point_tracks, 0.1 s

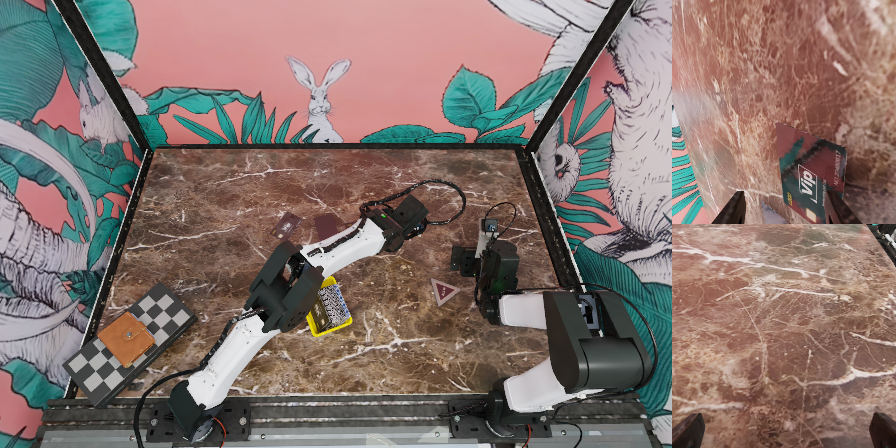R 350 56 971, 12 -45 88, 99 2 -13, 95. L 88 1 1017, -15 -16 97, 10 98 18, 46. Camera 893, 1 -54 -84
0: (487.9, 273.8, 0.865)
1: (453.4, 245.9, 0.979)
2: (501.4, 247.0, 0.964)
10: (382.2, 233.1, 0.900)
11: (370.8, 236.9, 1.023)
12: (368.7, 211.9, 1.011)

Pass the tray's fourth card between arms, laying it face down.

0: (487.9, 273.8, 0.865)
1: (453.4, 245.9, 0.978)
2: (501.5, 246.9, 0.964)
10: (383.0, 231.9, 0.897)
11: (372.0, 234.9, 1.020)
12: (369.8, 209.4, 1.006)
